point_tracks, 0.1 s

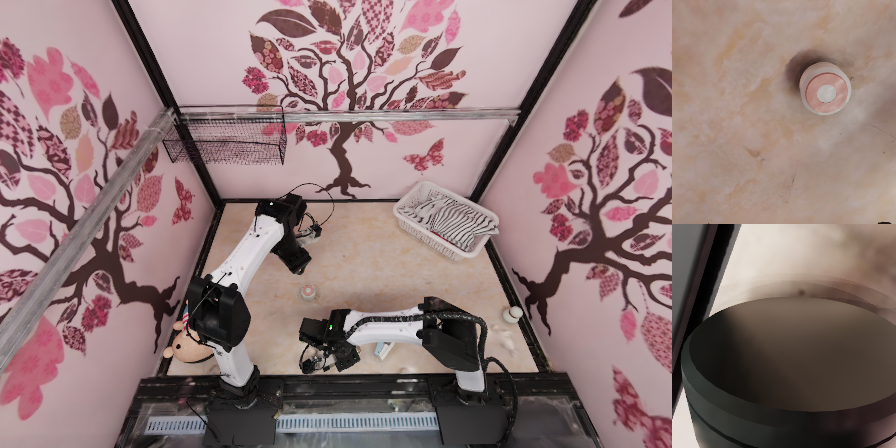R 19 391 813, 5 61 79, -44 -70 57, 51. L -129 121 824, 4 60 80, 69 56 -46, 70. Camera 897, 0 -63 -77
0: (341.0, 343.8, 0.718)
1: (347.9, 366.0, 0.793)
2: (337.3, 343.1, 0.833)
10: (286.1, 242.1, 0.728)
11: (302.9, 273.1, 0.804)
12: (284.7, 254.6, 0.845)

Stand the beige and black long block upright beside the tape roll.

0: (341.0, 343.8, 0.718)
1: (344.8, 359.2, 0.805)
2: (340.2, 349.5, 0.822)
10: (286.1, 242.1, 0.728)
11: (302.9, 273.0, 0.804)
12: (284.7, 254.7, 0.844)
